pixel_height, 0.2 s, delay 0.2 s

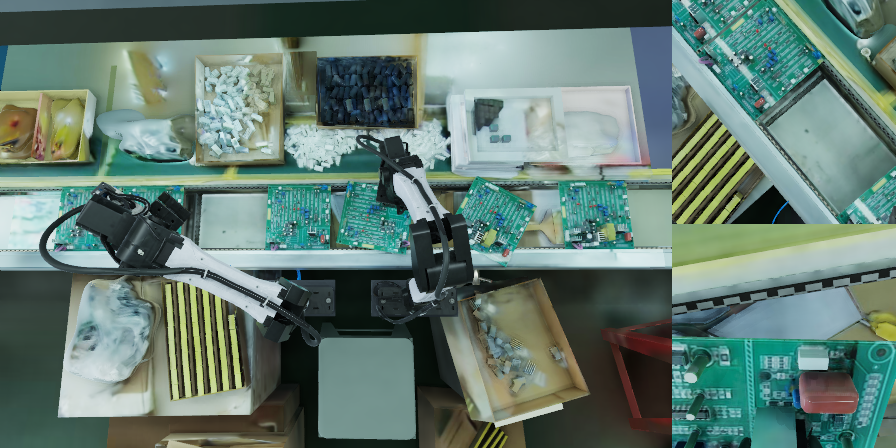R 107 1087 271, 3 100 -3, 98 -4 -19, 23. L -404 792 157, -39 86 32, 65 2 76, 92. Camera 1234, -5 98 19, 100 5 0

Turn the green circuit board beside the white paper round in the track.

R398205168506549503477 L154225442500500500500
